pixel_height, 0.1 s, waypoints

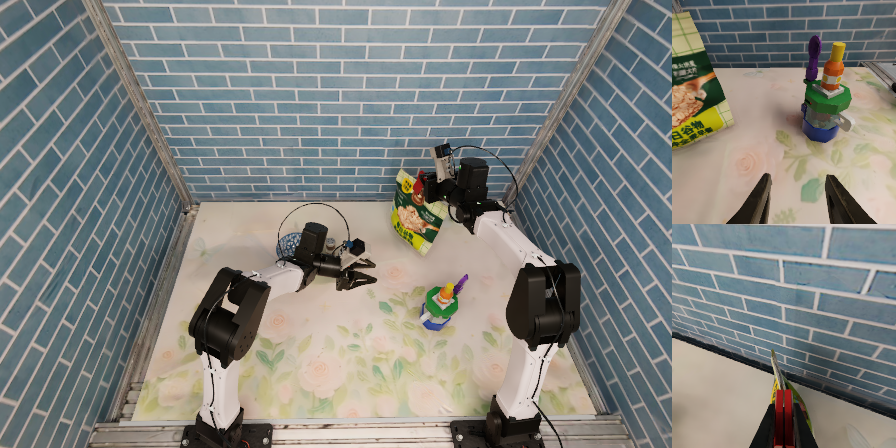R 256 660 712, -37 36 86, 92 1 39, 12. L 101 776 470, 96 27 0, 0 -2 -100, 41. Camera 916, 1 77 63, 100 -1 0

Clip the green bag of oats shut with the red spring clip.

R426178254498500499493 L372272140499501500499
